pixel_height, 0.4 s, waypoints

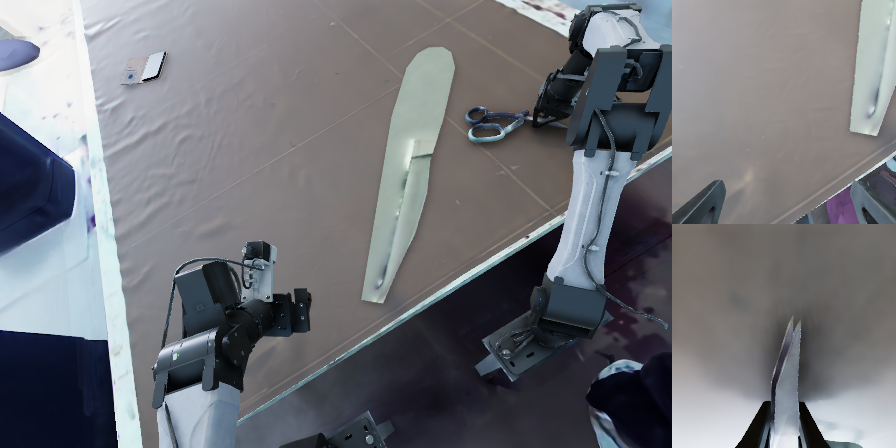R 324 684 591, -22 97 9, -44 -1 -90, 18. L -240 543 159, 4 86 52, 100 -1 -6, 92. Camera 705, -22 85 47, 97 25 0

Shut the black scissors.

R515128049501428504482 L283300162500499500501
